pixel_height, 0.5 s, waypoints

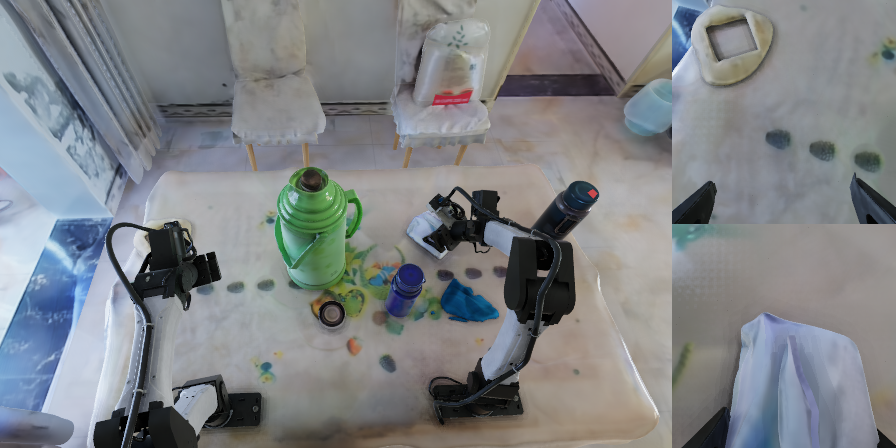R 298 927 580, -46 76 47, 71 -1 71, 74. L -327 800 389, -18 83 53, 95 0 31, 91. Camera 970, 1 84 55, 100 -1 0

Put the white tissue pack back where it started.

R434231043500499503480 L191271170500500500501
